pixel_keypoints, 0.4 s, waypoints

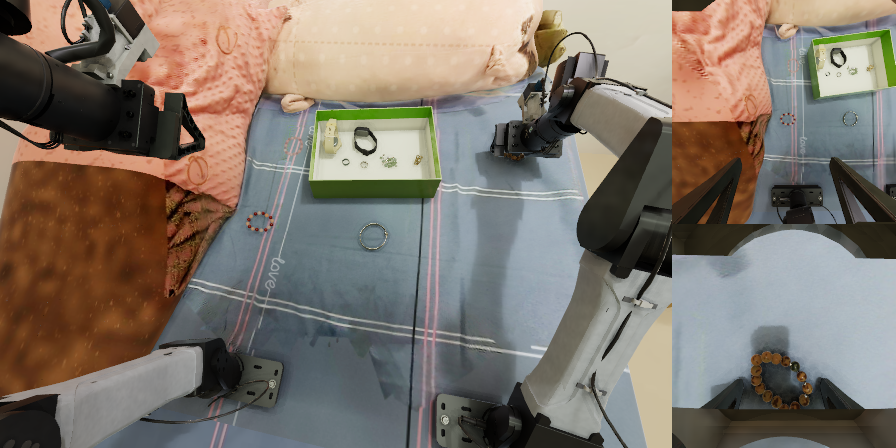R 412 -175 657, 11 2 99, 99 6 -11, 84. L -217 -108 357, 16 -1 99, 98 12 -16, 92. Camera 565, -8 -43 -90

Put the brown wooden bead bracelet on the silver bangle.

R706364507653388505697390506 L223312500
